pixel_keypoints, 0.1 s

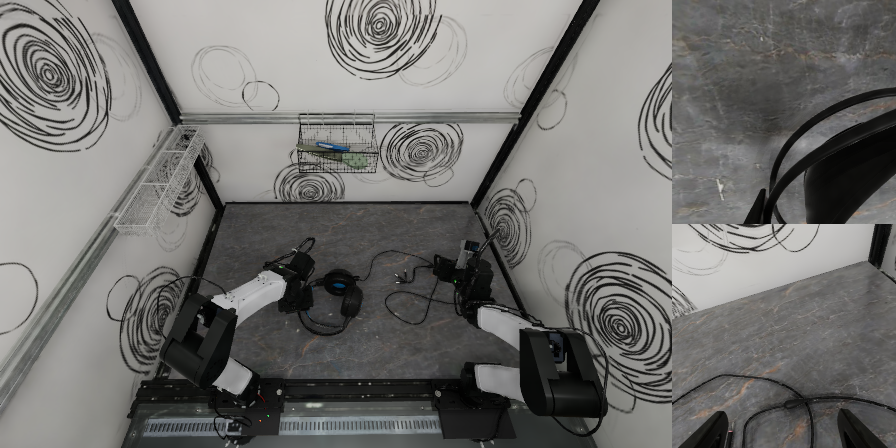R 368 118 911, -2 -43 90, 96 23 13, 74. L -112 266 887, 11 54 83, 98 -17 -1, 25. Camera 899, 0 -65 -76

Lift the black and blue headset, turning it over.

R624578484589543472612556499 L465585489481594496476593503
